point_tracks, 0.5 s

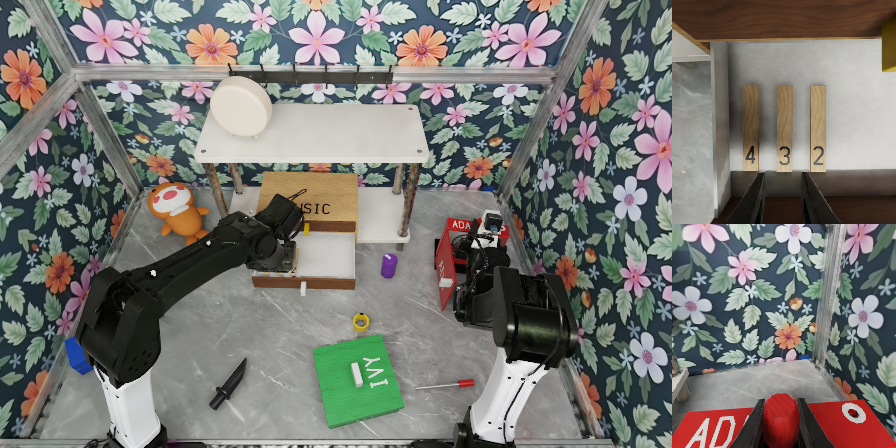R 350 3 943, 23 -75 62, 97 18 -14, 23. L -137 88 909, 1 26 97, 100 4 -2, 28. Camera 883, 1 -64 -76
0: (479.9, 265.5, 0.869)
1: (470.7, 223.6, 0.946)
2: (488.9, 226.7, 0.940)
10: (268.4, 251.6, 0.794)
11: (287.6, 261.9, 0.909)
12: (267.4, 261.0, 0.910)

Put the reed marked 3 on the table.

0: (479.9, 264.9, 0.869)
1: (467.2, 222.6, 0.947)
2: (492.3, 227.0, 0.939)
10: (268.5, 251.6, 0.794)
11: (287.7, 262.0, 0.909)
12: (267.4, 261.1, 0.910)
